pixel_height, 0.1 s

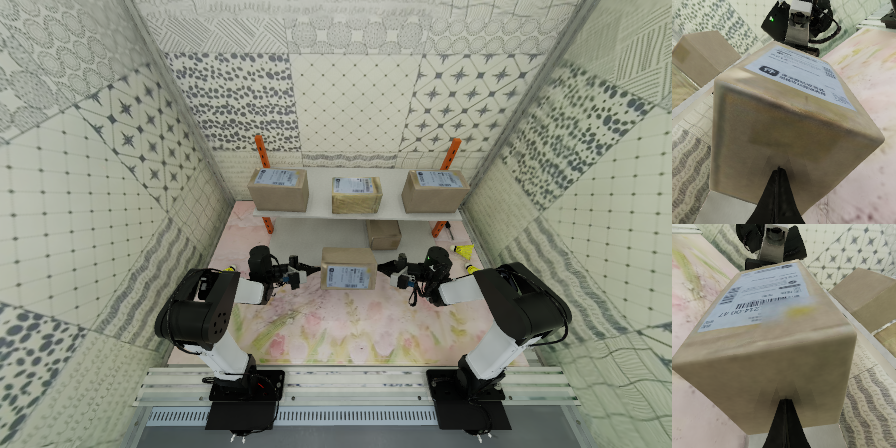R 135 644 341, -98 8 18, 6 -75 66, 0. L -59 644 335, 99 7 16, 8 62 -78, 0. Camera 783, 0 77 63, 100 0 0

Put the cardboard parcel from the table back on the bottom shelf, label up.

R367266147480499507500 L315268145474499497501
